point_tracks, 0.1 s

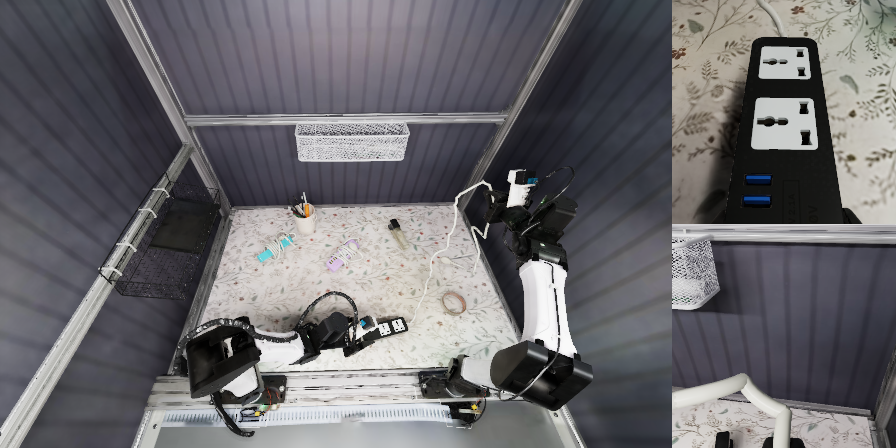R 441 -88 711, -18 -66 73, 98 -13 12, 6. L 101 355 798, 83 15 54, 26 75 -61, 49. Camera 912, -1 -63 -78
0: (519.5, 220.8, 0.624)
1: (485.3, 194.0, 0.710)
2: (493.6, 193.0, 0.713)
10: (336.7, 337.7, 0.733)
11: (371.1, 345.3, 0.777)
12: (363.9, 323.5, 0.819)

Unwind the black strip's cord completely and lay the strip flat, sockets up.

0: (517.8, 226.7, 0.628)
1: (482.6, 204.1, 0.724)
2: (488.9, 202.6, 0.725)
10: (338.2, 342.1, 0.761)
11: (372.5, 346.5, 0.802)
12: (366.4, 328.6, 0.838)
